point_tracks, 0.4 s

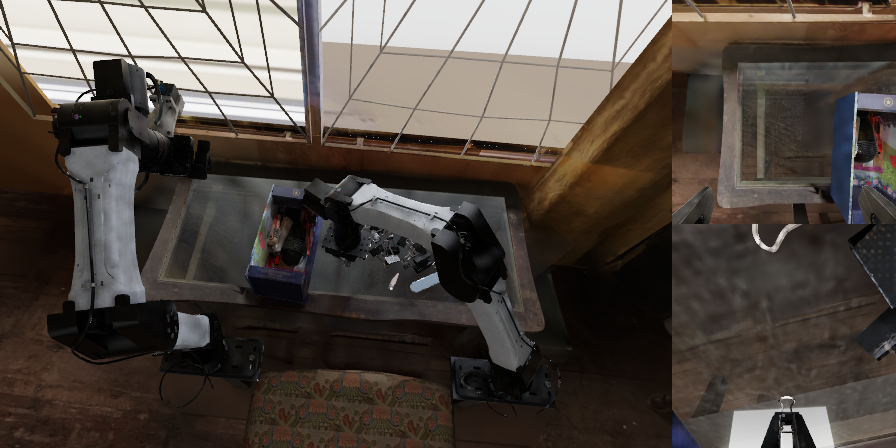R 28 81 916, 3 53 84, 94 27 -20, 10. L -283 -111 700, 1 2 100, 100 9 -2, 95. Camera 867, 2 -50 -87
0: (347.7, 231.8, 0.815)
1: (342.0, 256.0, 0.919)
2: (353.7, 259.5, 0.913)
10: (148.1, 148.7, 0.580)
11: (212.2, 165.9, 0.699)
12: (150.2, 160.3, 0.700)

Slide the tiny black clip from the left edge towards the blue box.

0: (346.0, 233.0, 0.812)
1: (339.4, 256.2, 0.917)
2: (349.4, 258.8, 0.914)
